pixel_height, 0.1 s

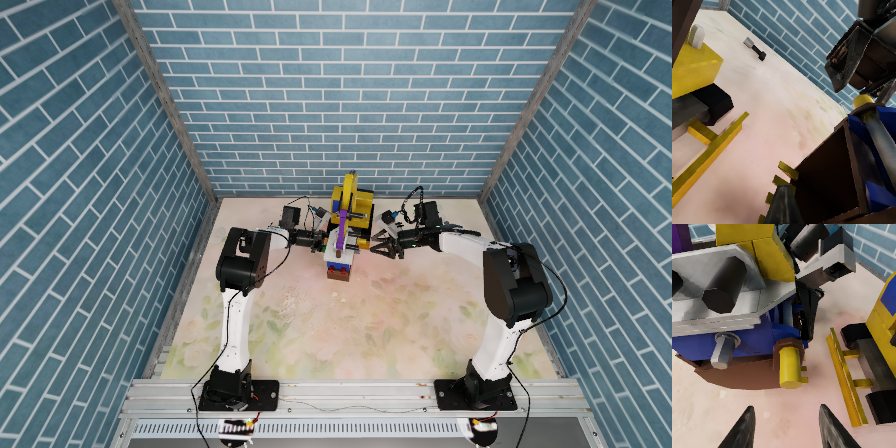R 127 725 524, -90 42 13, 19 11 97, 46. L 11 786 572, 98 20 -2, 11 -62 -78, 0. Camera 874, 1 77 64, 100 -1 0

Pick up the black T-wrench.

R387240145505515499499 L337243087500499500500
